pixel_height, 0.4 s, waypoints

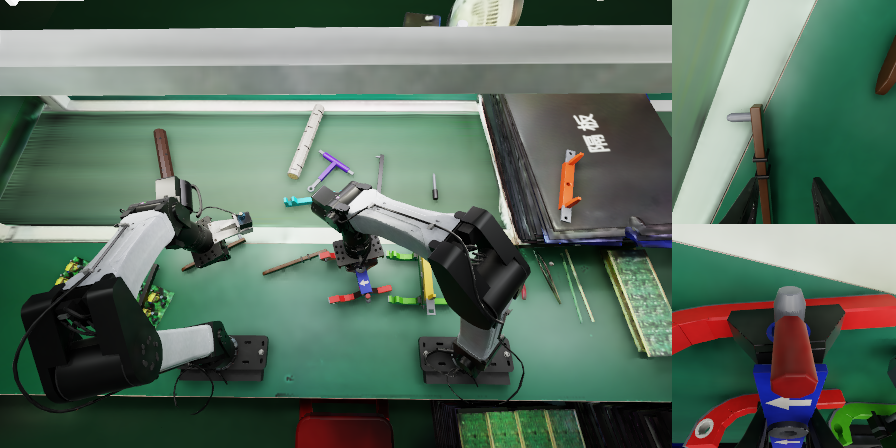R 47 724 187, 10 97 -24, 97 -5 22, 26. L -287 718 230, 16 98 8, 44 0 -90, 40. Camera 773, -1 92 38, 100 2 0

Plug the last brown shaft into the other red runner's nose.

R360267049500500500474 L211250056492498512501
